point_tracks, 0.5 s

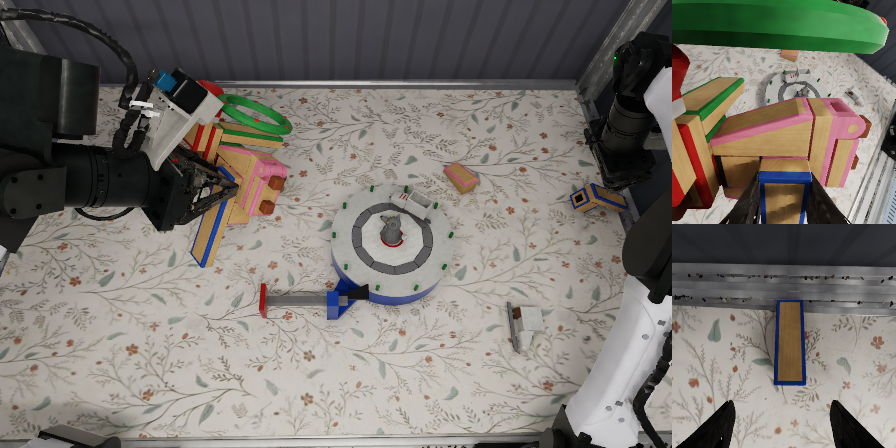R 465 -88 754, 30 43 85, 4 88 -46, 67. L -133 -48 512, 67 -3 74, 63 55 -55, 31. Camera 709, 2 -49 -87
0: (626.6, 129.0, 0.652)
1: (599.8, 151.6, 0.775)
2: (616.7, 194.1, 0.734)
10: (113.0, 177.8, 0.423)
11: (232.3, 194.0, 0.498)
12: (211.1, 172.2, 0.526)

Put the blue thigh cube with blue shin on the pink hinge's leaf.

0: (624.7, 133.4, 0.658)
1: (597.0, 157.3, 0.781)
2: (614.5, 199.2, 0.738)
10: (112.9, 177.8, 0.423)
11: (225.6, 187.2, 0.506)
12: (217.3, 178.6, 0.517)
